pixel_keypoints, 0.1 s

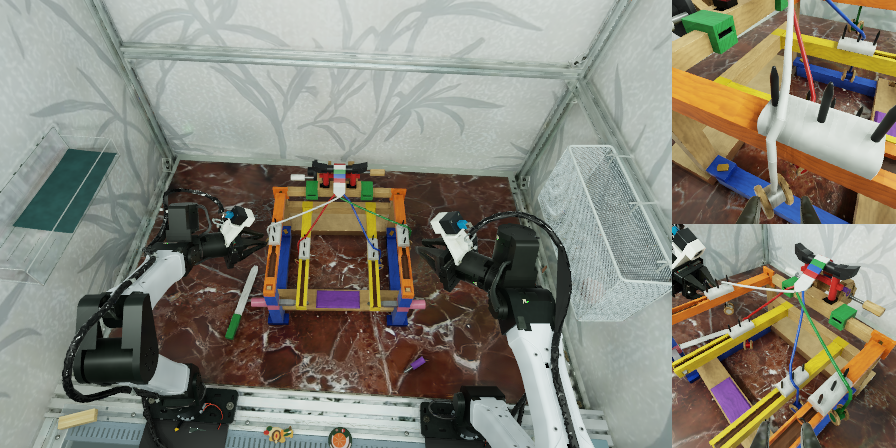R 175 47 785, -68 -31 67, 68 -60 42, 16. L -183 39 953, 84 -9 54, 42 74 -53, 21. Camera 967, 0 -57 -82

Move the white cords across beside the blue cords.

R642569500583542502592528498 L379531506432532505425509508
